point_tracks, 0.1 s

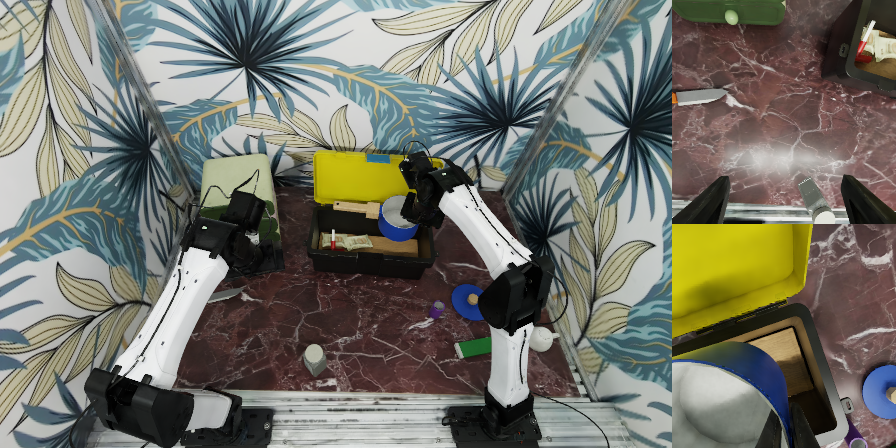R 227 -12 893, 13 26 96, 91 34 -22, 5. L -170 98 755, 8 32 95, 98 -21 -1, 78. Camera 904, 1 -61 -79
0: (426.2, 205.4, 0.778)
1: (415.7, 217.9, 0.895)
2: (424.8, 221.1, 0.890)
10: (243.6, 255.0, 0.641)
11: (282.5, 262.5, 0.754)
12: (240.5, 271.4, 0.755)

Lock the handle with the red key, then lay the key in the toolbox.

0: (427.2, 208.1, 0.779)
1: (419.2, 222.6, 0.894)
2: (426.5, 224.9, 0.889)
10: (243.6, 255.0, 0.641)
11: (282.4, 262.6, 0.754)
12: (240.6, 271.4, 0.755)
